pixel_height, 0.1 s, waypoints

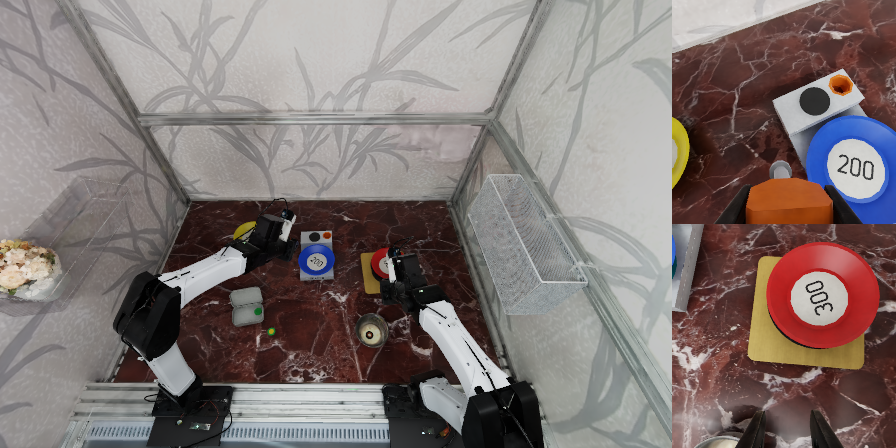R 157 784 386, -11 83 54, 99 4 14, 32. L -162 773 541, 25 72 65, 92 3 -39, 45. Camera 905, -1 78 63, 100 1 0

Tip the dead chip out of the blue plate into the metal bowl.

R379285110500521521493 L264254139489485502455
